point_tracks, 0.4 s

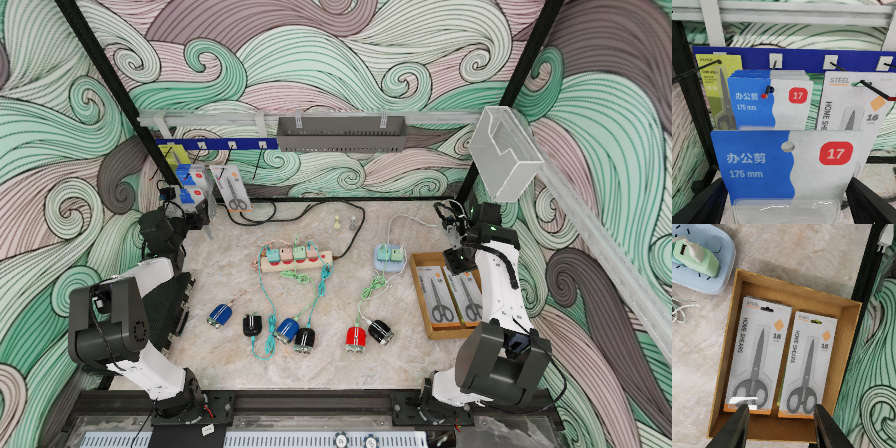R 338 110 804, 8 32 94, 95 -31 2, 46. L -448 -67 888, 0 -72 70, 100 -2 -2, 84. Camera 883, -1 -64 -77
0: (472.3, 253.4, 0.691)
1: (445.7, 266.9, 0.803)
2: (467.8, 259.4, 0.805)
10: (176.0, 230.8, 0.804)
11: (207.9, 202.1, 0.886)
12: (174.7, 202.8, 0.889)

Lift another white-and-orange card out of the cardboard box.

0: (480.0, 256.1, 0.700)
1: (450.6, 273.9, 0.804)
2: (473.2, 270.1, 0.807)
10: (174.0, 227.8, 0.801)
11: (204.8, 198.2, 0.880)
12: (173.0, 198.6, 0.882)
